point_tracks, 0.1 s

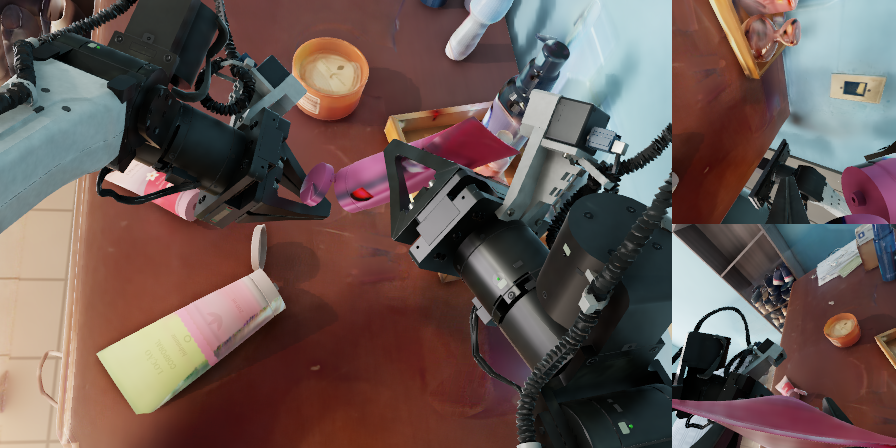R 65 -46 549, -45 -68 57, 66 17 73, 54. L -17 -15 629, 81 38 44, 57 -33 -76, 0. Camera 699, 15 -48 -86
0: (516.0, 279.0, 0.480)
1: (392.2, 152.0, 0.522)
2: (448.9, 174.8, 0.576)
10: (192.1, 147.0, 0.576)
11: (322.7, 202.3, 0.621)
12: (310.1, 210.2, 0.636)

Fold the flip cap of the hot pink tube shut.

0: (511.6, 285.3, 0.488)
1: (393.3, 165.4, 0.537)
2: (441.5, 185.2, 0.583)
10: (214.2, 148.5, 0.568)
11: (349.8, 204.4, 0.602)
12: (338.0, 212.9, 0.618)
